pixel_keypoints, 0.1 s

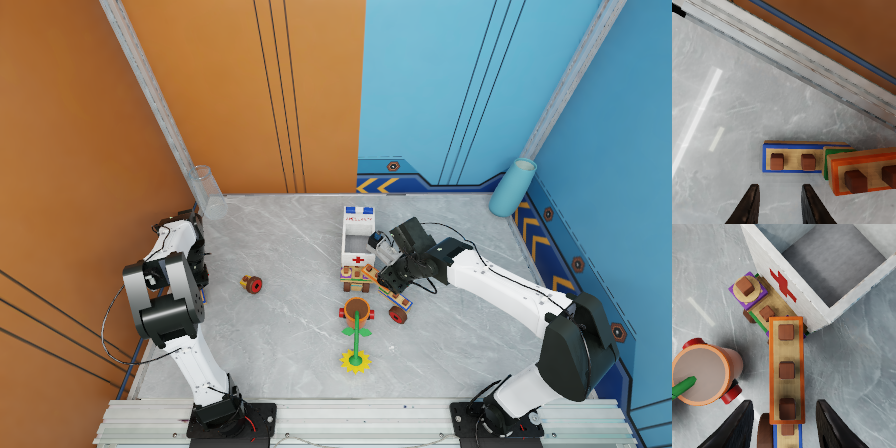R 134 137 842, -34 31 89, 68 -57 45, 45. L -404 179 896, -28 72 63, -45 -68 58, 31. Camera 871, -1 -65 -76

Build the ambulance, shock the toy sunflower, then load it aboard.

R575565500542591498559564502 L358557504361588505363606510
